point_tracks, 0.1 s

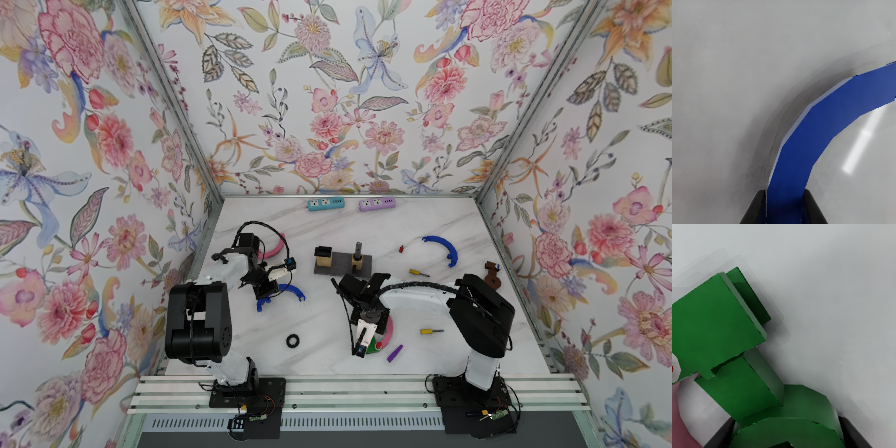R 99 316 874, 0 63 78, -94 -26 21, 54. L -203 211 923, 29 49 82, 43 70 -57, 18. Camera 892, 0 -63 -77
0: (371.4, 310.3, 0.781)
1: (379.1, 329.3, 0.866)
2: (356.3, 321.2, 0.882)
10: (255.4, 275.6, 0.825)
11: (276.4, 292.7, 0.912)
12: (272.8, 283.1, 0.934)

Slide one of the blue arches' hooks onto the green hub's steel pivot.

0: (371.5, 310.4, 0.780)
1: (372.9, 327.1, 0.870)
2: (362.7, 323.4, 0.877)
10: (268.3, 271.6, 0.817)
11: (288.1, 286.8, 0.909)
12: (286.1, 281.7, 0.921)
